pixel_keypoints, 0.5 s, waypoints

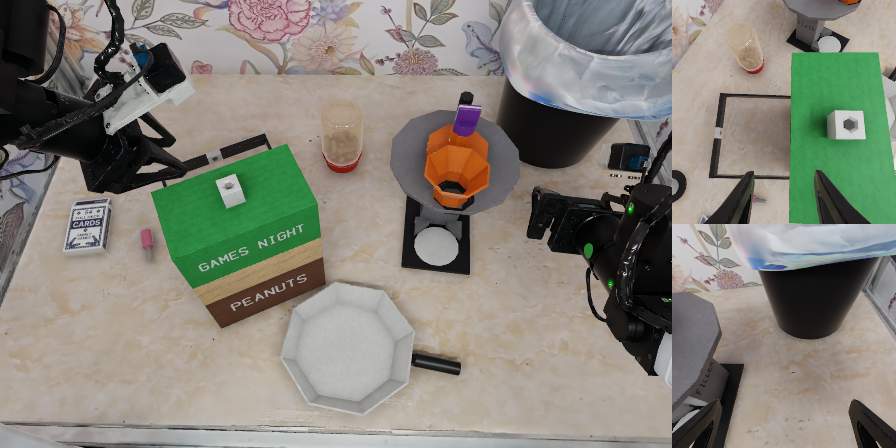R 325 -34 653, 4 -54 84, 99 11 2, 95. L -190 -79 540, 56 12 82, 44 80 -41, 46. Camera 710, -2 -51 -86

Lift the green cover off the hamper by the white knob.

R773540500 L226387452353456448337394451
